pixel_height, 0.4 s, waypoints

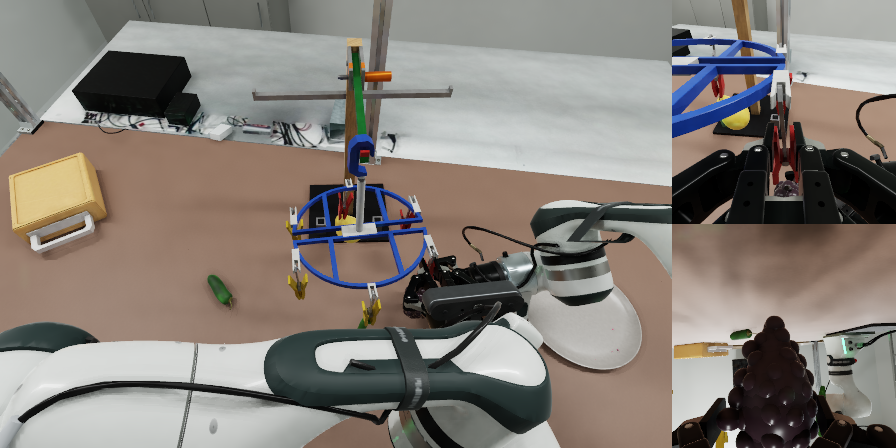R 167 711 307, -97 22 -13, 13 -5 -99, 78. L 160 564 302, -10 34 94, 99 0 11, 18. Camera 839, 0 82 57, 100 0 0

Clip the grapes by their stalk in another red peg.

R417296133500501500460 L430266274500500501482
